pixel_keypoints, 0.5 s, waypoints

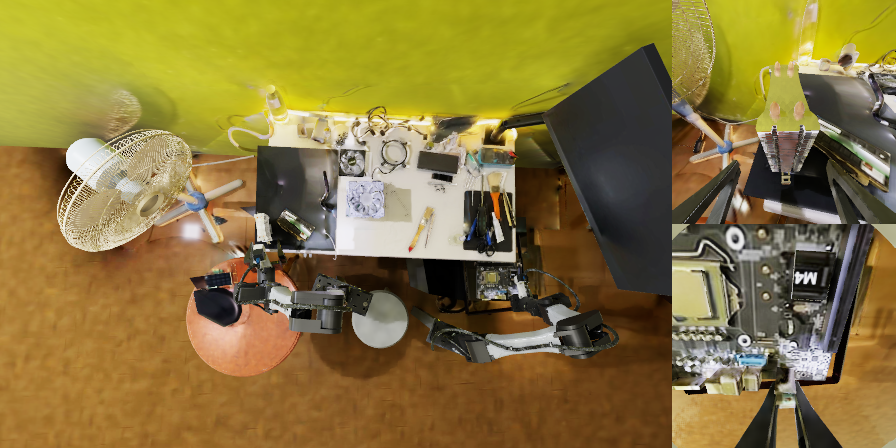R 739 310 1396, -1 1 100, 100 -5 2, 18. L -239 68 1135, -12 -90 42, 99 -12 1, 88. Camera 1834, 1 -9 -100

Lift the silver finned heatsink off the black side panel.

R693621500674611500678611500 L432580502449526497414531500
